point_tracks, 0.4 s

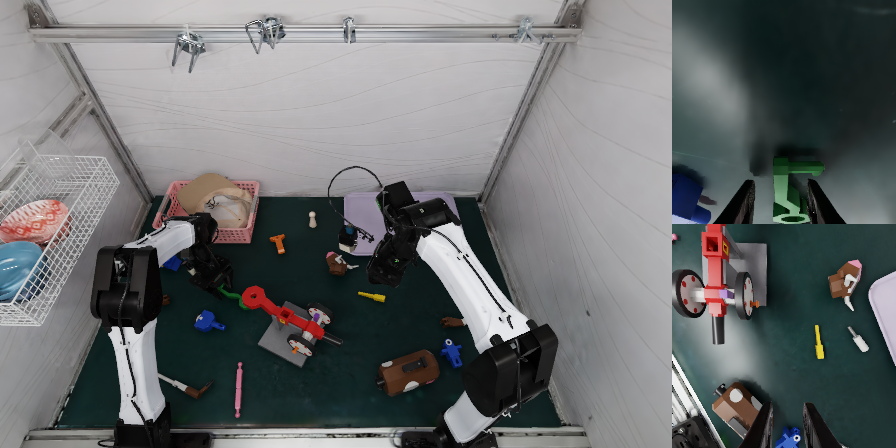R 85 111 776, -30 50 81, 41 -69 59, 24. L -314 187 997, 22 73 65, 53 -65 55, 35. Camera 900, 0 -65 -76
0: (399.7, 250.7, 0.679)
1: (371.4, 283.2, 0.762)
2: (378.5, 267.3, 0.789)
10: (203.8, 262.5, 0.920)
11: (230.4, 283.6, 1.013)
12: (216.5, 298.4, 0.982)

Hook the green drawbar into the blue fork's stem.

0: (399.8, 250.6, 0.679)
1: (371.4, 283.4, 0.762)
2: (378.7, 267.2, 0.789)
10: (204.9, 263.0, 0.921)
11: (231.3, 284.4, 1.013)
12: (217.3, 298.9, 0.983)
